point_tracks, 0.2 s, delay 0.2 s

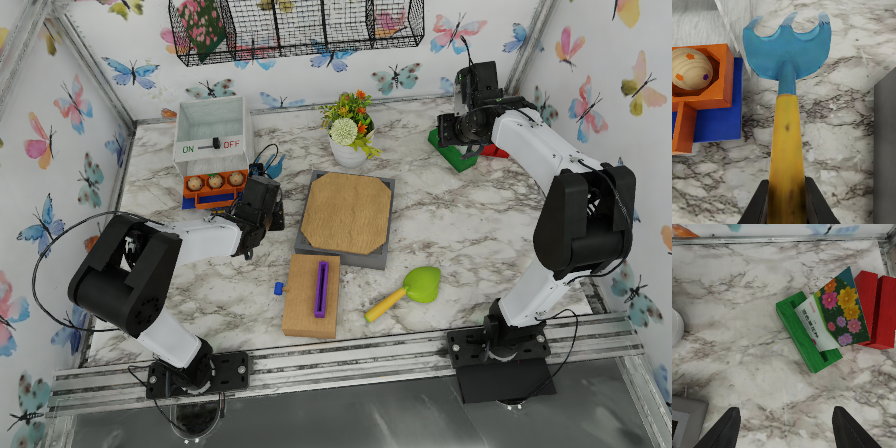R 273 -206 897, 4 -12 99, 100 -5 -4, 65. L -167 -37 948, -2 -26 97, 100 -4 1, 24. Camera 860, -3 -51 -86
0: (472.6, 126.3, 0.778)
1: (437.6, 134.4, 0.899)
2: (475.3, 131.9, 0.895)
10: (257.8, 221.1, 0.832)
11: (275.7, 208.3, 0.948)
12: (257.3, 209.0, 0.948)

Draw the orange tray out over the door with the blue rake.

0: (472.7, 126.3, 0.777)
1: (437.6, 134.4, 0.898)
2: (475.5, 131.9, 0.895)
10: (261.1, 224.3, 0.854)
11: (274.1, 210.7, 0.969)
12: (266.0, 211.0, 0.969)
